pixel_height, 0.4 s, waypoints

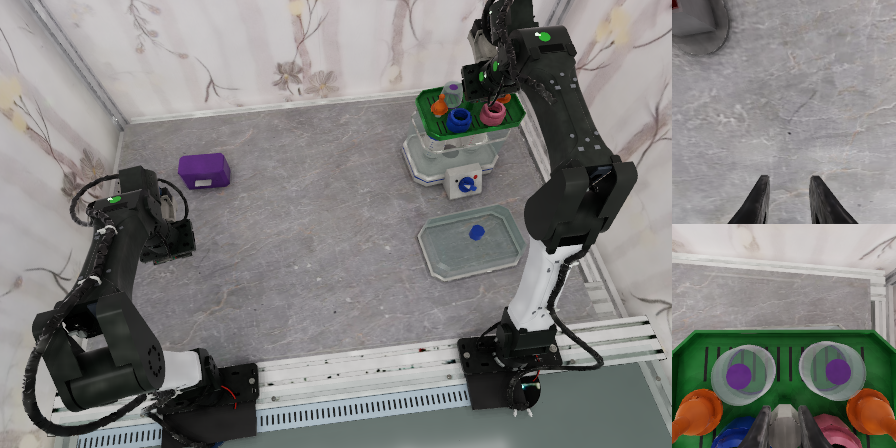R 276 615 636, -5 85 53, 98 -5 17, 20. L -345 766 340, -4 99 16, 97 0 26, 28. Camera 872, -2 89 47, 100 2 0

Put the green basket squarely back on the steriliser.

R472092230501494505488 L181252106500500500501
